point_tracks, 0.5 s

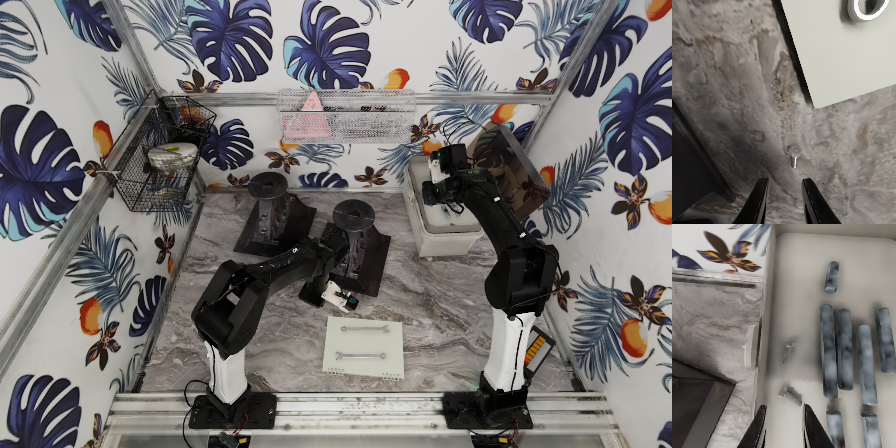R 288 -86 964, -5 4 100, 99 -9 5, 25. L -53 214 915, -5 59 81, -43 71 -55, 22. Camera 893, 1 -63 -78
0: (447.2, 189.6, 0.844)
1: (424.1, 196.0, 0.962)
2: (438.6, 194.8, 0.965)
10: (317.7, 279.8, 0.819)
11: (313.9, 304.8, 0.904)
12: (320.7, 292.4, 0.927)

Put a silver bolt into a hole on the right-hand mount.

0: (446.8, 185.4, 0.849)
1: (423.3, 190.9, 0.967)
2: (438.0, 189.9, 0.970)
10: (316.7, 280.6, 0.814)
11: (310.6, 306.2, 0.896)
12: (318.1, 294.0, 0.921)
